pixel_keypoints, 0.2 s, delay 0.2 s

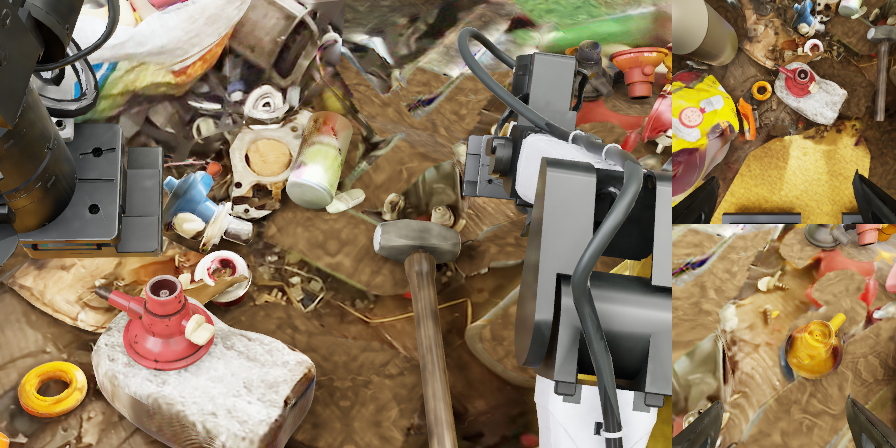R 210 -55 1006, 17 -1 99, 98 10 -17, 86. L -169 6 543, -8 30 95, 100 -1 9, 92. Camera 735, 6 -73 -69

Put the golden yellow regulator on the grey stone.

R714398507662398508762414503 L167403500315511500134515500
